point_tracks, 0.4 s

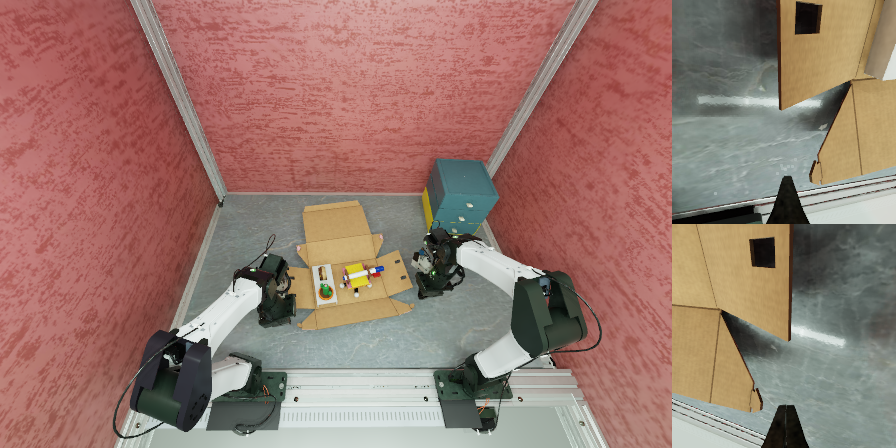R 269 228 851, -25 71 66, 94 3 33, 0. L -140 287 799, 26 65 71, 95 -29 -8, 0. Camera 869, 2 -64 -77
0: (441.0, 274.0, 0.772)
1: (418.9, 296.6, 0.848)
2: (424.3, 296.2, 0.855)
10: (271.0, 303.5, 0.713)
11: (291.7, 320.5, 0.798)
12: (285.4, 322.3, 0.799)

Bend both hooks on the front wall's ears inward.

0: (441.0, 276.6, 0.776)
1: (419.9, 300.5, 0.848)
2: (425.2, 300.1, 0.855)
10: (271.4, 304.9, 0.715)
11: (291.9, 323.1, 0.797)
12: (285.5, 324.9, 0.799)
